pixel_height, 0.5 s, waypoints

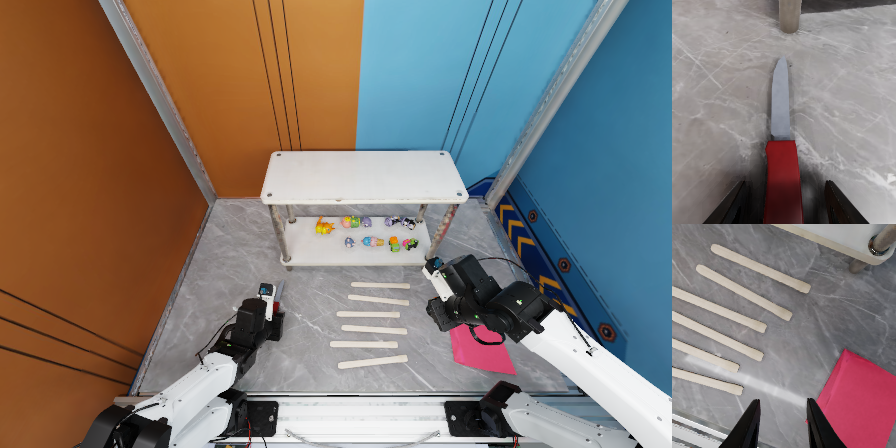R 241 635 261, -15 91 38, 93 0 37, 34. L -193 784 306, 10 72 69, 99 0 -15, 56. Camera 797, 0 77 64, 100 1 0

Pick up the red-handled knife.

R427314152497486495501 L273314017500500500458
